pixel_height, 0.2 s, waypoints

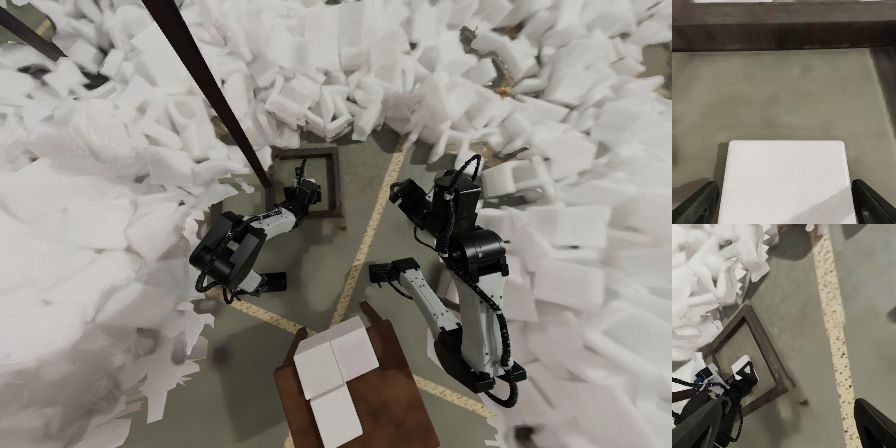R 210 498 168, -15 76 63, 75 51 -43, 93. L -104 752 290, -4 69 73, 100 -1 6, 93. Camera 772, 4 98 18, 100 -4 0

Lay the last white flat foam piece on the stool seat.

R404197274500500500501 L305189012498501501495
